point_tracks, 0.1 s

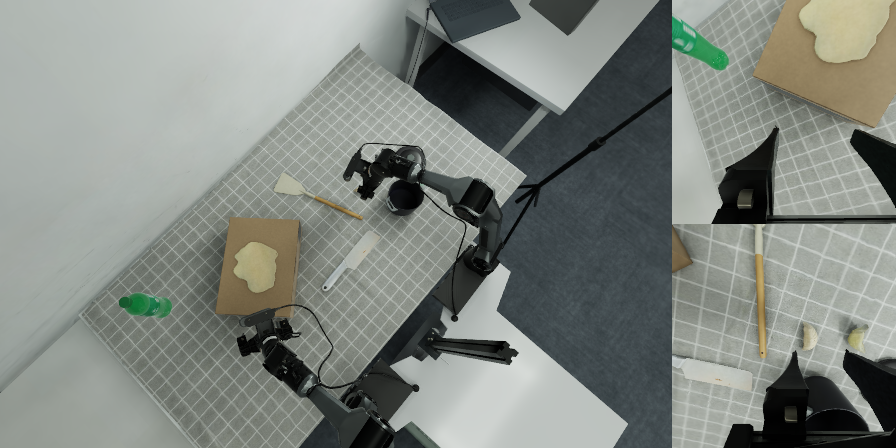R 103 -129 1266, -15 19 97, 41 -88 23, 59. L -212 304 1077, -37 -3 93, 90 -27 35, 91. Camera 1273, 0 -28 -96
0: (375.9, 173.8, 1.149)
1: (362.2, 195.4, 1.256)
2: (371.6, 175.0, 1.275)
10: (270.1, 345.1, 0.966)
11: (279.8, 324.2, 1.097)
12: (242.0, 338.8, 1.058)

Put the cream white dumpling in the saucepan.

0: (372.1, 172.4, 1.163)
1: (361.0, 195.2, 1.270)
2: (369.4, 174.6, 1.289)
10: (270.1, 345.0, 0.966)
11: (280.0, 324.1, 1.097)
12: (241.8, 338.9, 1.058)
